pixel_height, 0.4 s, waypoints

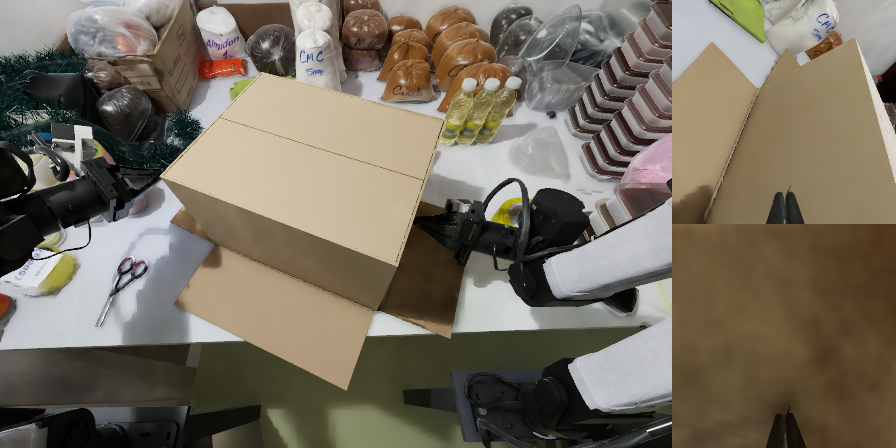R 148 427 261, -94 9 34, -8 89 -45, 0. L -309 364 317, 56 35 75, 61 -79 -8, 0. Camera 542, -1 86 52, 100 1 0

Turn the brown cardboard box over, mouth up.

R421222116500500500500 L202166148468513441500
